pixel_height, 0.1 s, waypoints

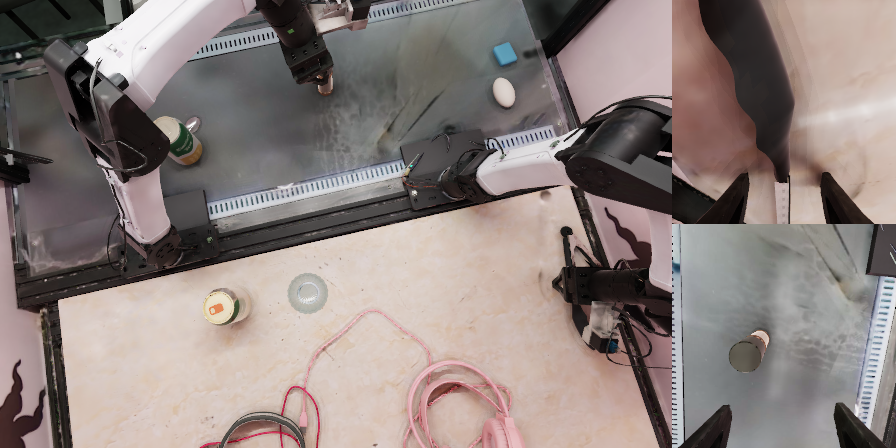R -35 585 391, 28 96 7, 32 -2 -95, 73. L 476 745 -4, 0 100 0, -100 0 1, 52. Camera 761, 0 99 16, 100 0 0

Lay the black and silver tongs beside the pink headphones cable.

R317048182496503501494 L572287016500500500499
